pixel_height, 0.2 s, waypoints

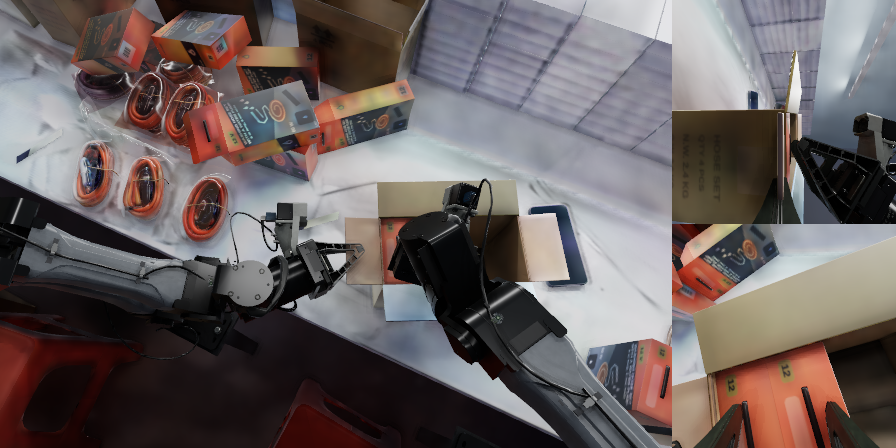R 132 615 207, -2 76 65, 95 21 -22, 61. L 31 626 196, 88 12 45, 14 -99 0, 2. Camera 805, 0 93 36, 100 0 0

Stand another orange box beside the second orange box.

R424247177500501498499 L356251179500500500498
